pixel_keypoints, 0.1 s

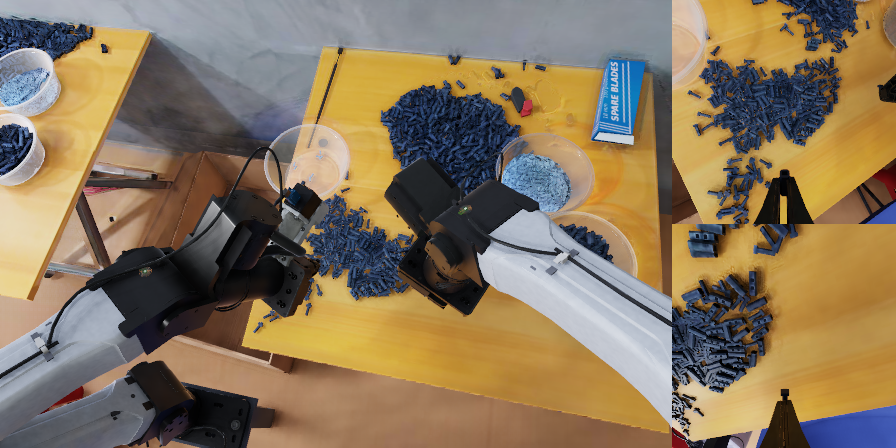R 134 89 653, 0 37 93, 80 56 -23, 2. L -34 59 638, 56 0 83, 74 46 -50, 6. Camera 720, -11 -38 -92

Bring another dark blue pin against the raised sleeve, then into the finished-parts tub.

R637550451598585457610595462 L433576495503565493491553490
